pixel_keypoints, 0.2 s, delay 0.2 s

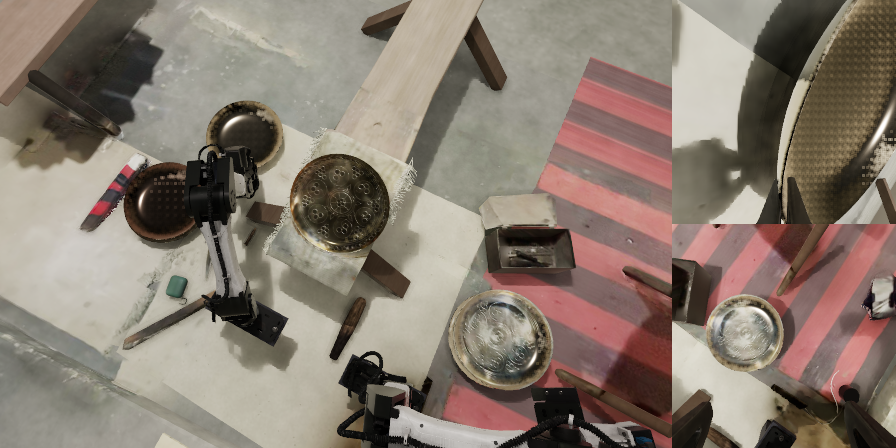R 397 350 677, 49 18 85, 11 96 -26, 94. L -283 -182 1277, -4 -36 93, -8 -93 -36, 5. Camera 1218, 0 -27 -96

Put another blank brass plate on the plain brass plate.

R727830500717746500734850500 L393398409399377414400385412
